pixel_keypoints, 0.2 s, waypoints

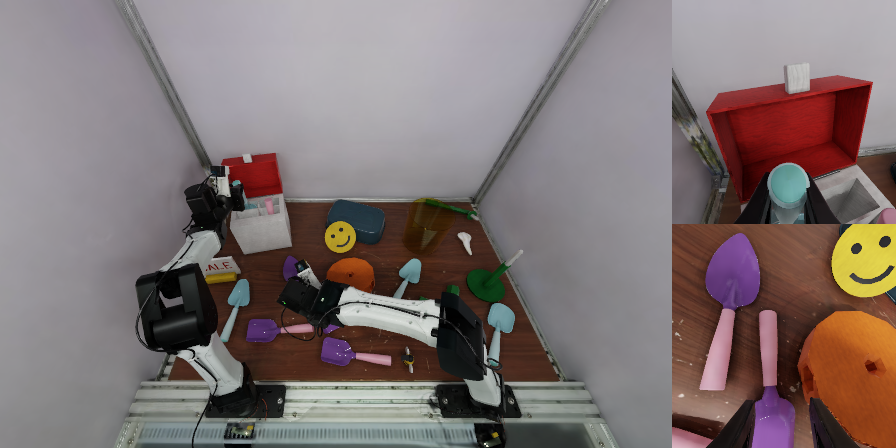R -51 206 730, -6 3 100, 88 -46 7, 37. L -330 -124 801, 11 -65 75, 99 9 -6, 25. Camera 800, -1 -64 -77

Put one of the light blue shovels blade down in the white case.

R483619500474609500493593500 L390489546408456541403456539
